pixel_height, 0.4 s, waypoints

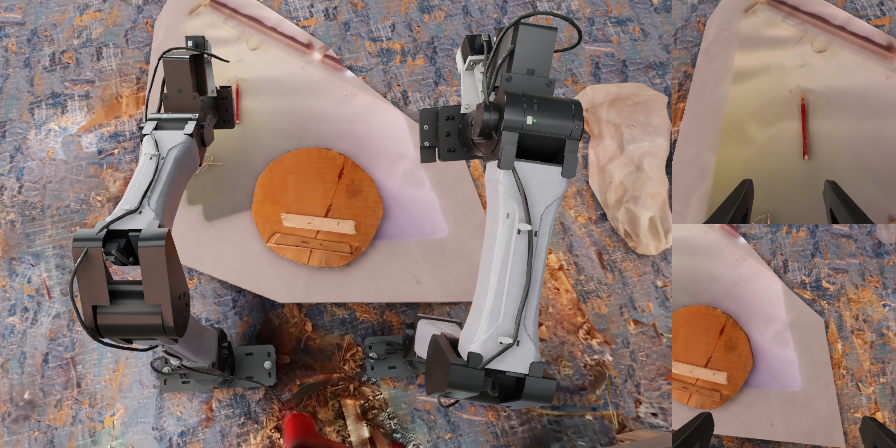R 168 611 332, -4 89 46, 100 0 8, 92. L -229 774 490, -6 73 68, 100 4 5, 46. Camera 913, -1 95 31, 100 1 0

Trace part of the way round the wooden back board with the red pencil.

L235084055526499497499
